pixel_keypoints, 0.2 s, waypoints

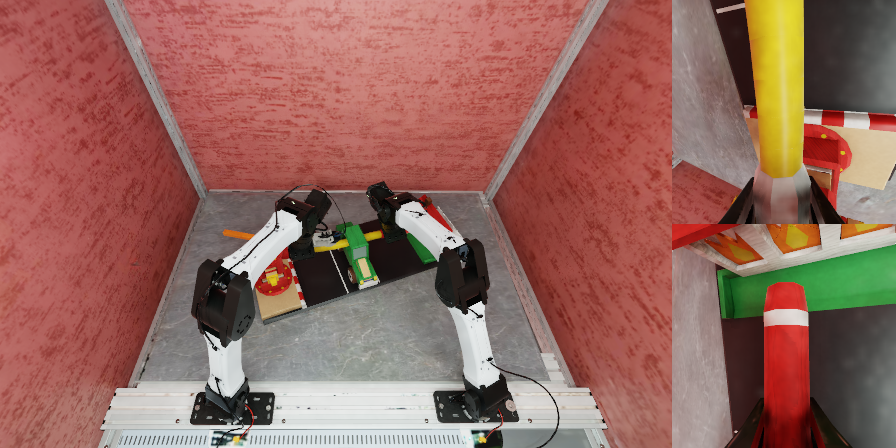R 192 25 1013, 23 25 94, 27 91 -31, 28. L -114 76 891, -20 37 91, 23 92 -32, 35. Camera 886, 1 -63 -78

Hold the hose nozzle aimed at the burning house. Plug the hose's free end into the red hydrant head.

R555497500556507496558515504 L468518504465542511464532498
